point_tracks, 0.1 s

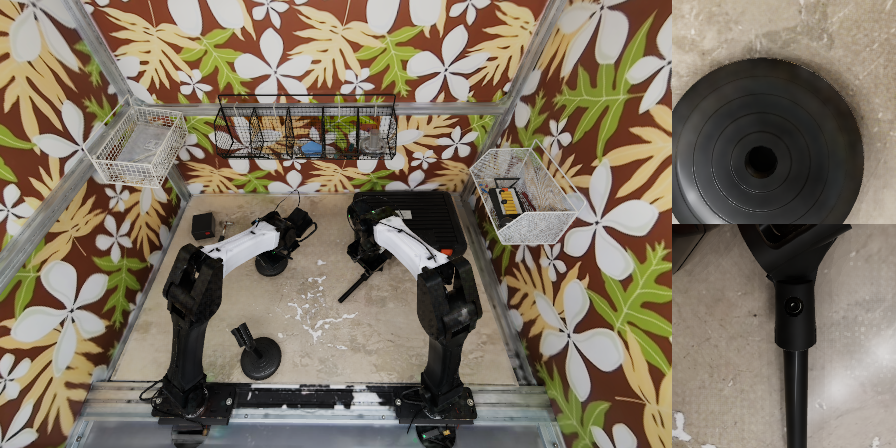R 81 129 885, -8 56 82, 67 64 -37, 51. L -198 99 958, -32 29 90, 68 -59 43, 79. Camera 889, -2 -62 -79
0: (369.6, 246.8, 0.786)
1: (354.6, 258.6, 0.898)
2: (371.0, 274.8, 0.872)
10: (281.3, 246.0, 0.850)
11: (287.2, 244.9, 0.980)
12: (263.9, 264.0, 0.937)

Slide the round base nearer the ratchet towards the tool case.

0: (374.3, 242.8, 0.793)
1: (361.9, 256.1, 0.906)
2: (375.7, 273.3, 0.872)
10: (281.2, 246.0, 0.850)
11: (287.3, 244.9, 0.980)
12: (263.8, 264.0, 0.937)
